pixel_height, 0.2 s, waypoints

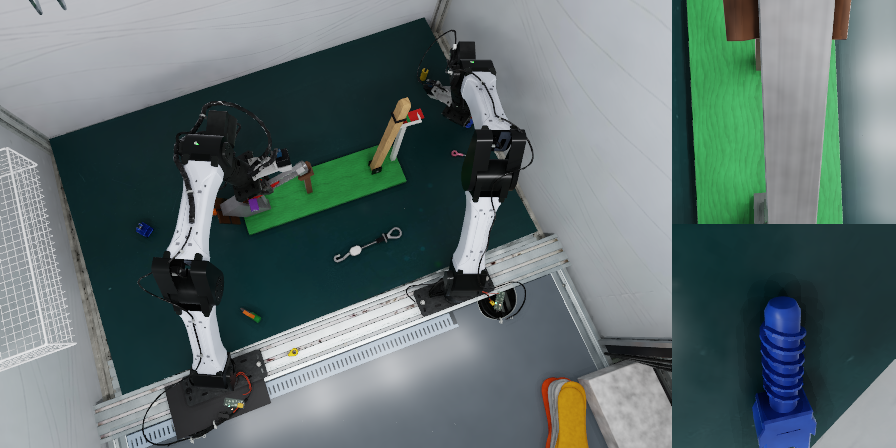R 350 1051 573, 29 95 10, 57 -26 78, 39. L -167 955 335, 44 90 2, 28 -12 -95, 28. Camera 1093, 0 97 25, 100 0 0

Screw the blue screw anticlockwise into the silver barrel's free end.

R464117034500500500501 L266187137500500500472
